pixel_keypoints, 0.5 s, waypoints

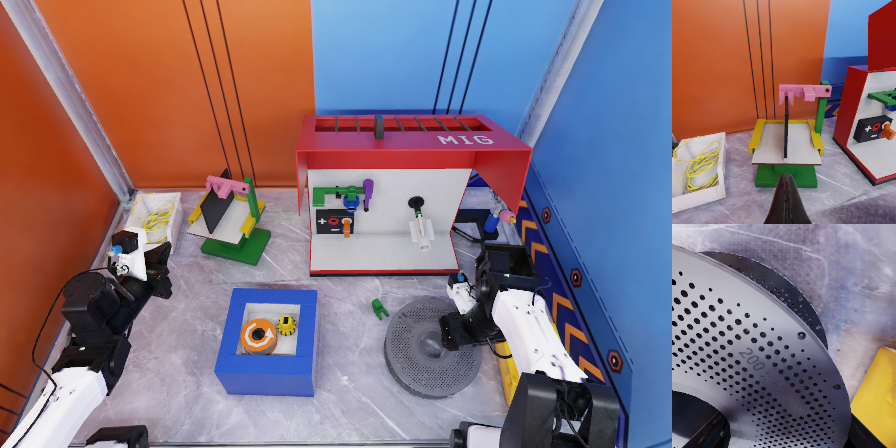R 266 243 827, -6 55 83, 98 -11 15, 74. L -332 47 768, 25 -68 69, 97 20 -16, 0. Camera 873, 0 -65 -76

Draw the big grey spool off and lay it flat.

R643655511605698498641690499 L294610499336538500327534500
